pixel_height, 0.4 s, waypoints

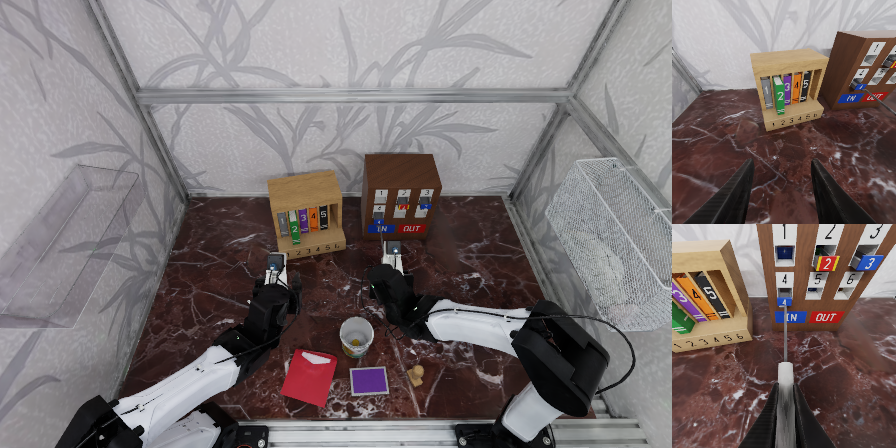R 129 766 490, -2 46 89, 100 1 2, 16. L -122 717 436, 7 35 94, 100 0 -7, 57. Camera 889, 0 77 64, 100 0 0

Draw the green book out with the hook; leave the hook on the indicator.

R386266124499500499485 L284277171500500500501
